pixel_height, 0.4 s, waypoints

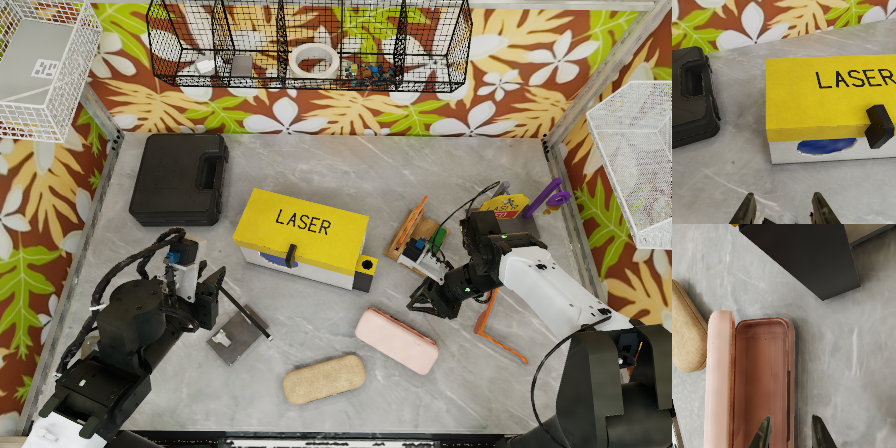R 164 758 216, -63 77 -10, 44 47 77, 25. L -199 626 232, 28 49 83, 95 0 -32, 32. Camera 834, 1 89 46, 100 -1 0

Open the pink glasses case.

R412311065492500504489 L212270208500500500499
